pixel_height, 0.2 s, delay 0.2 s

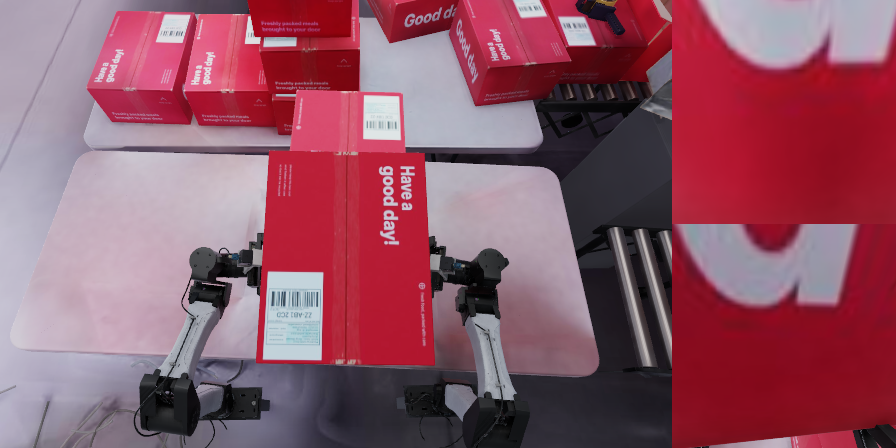R 164 882 307, -99 0 14, 14 -21 97, 95. L -106 885 306, 100 -3 1, 1 18 -98, 95. Camera 1248, 1 91 42, 100 -1 0

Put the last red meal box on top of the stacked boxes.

R405255391511506501499 L290255388503493496500
